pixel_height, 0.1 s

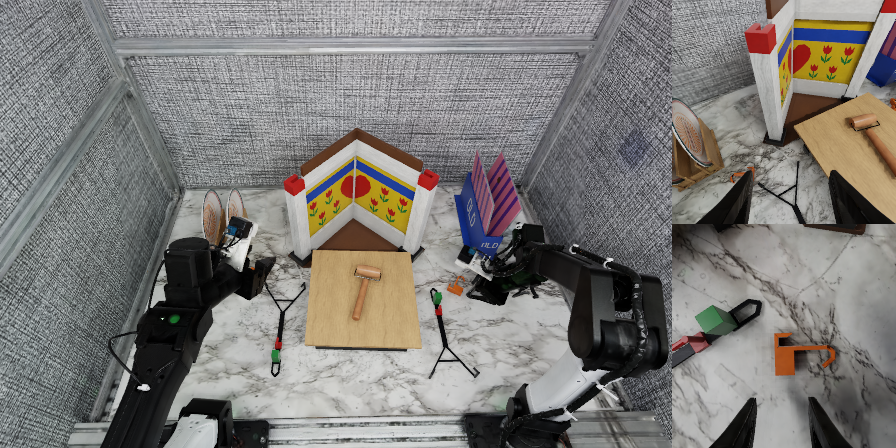R 349 822 482, -41 88 26, 55 1 84, 39. L -158 607 433, 43 42 80, 88 1 -48, 56. Camera 873, 0 76 65, 100 0 0

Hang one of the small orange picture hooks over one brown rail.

R474287054502499500501 L259256266500500500499
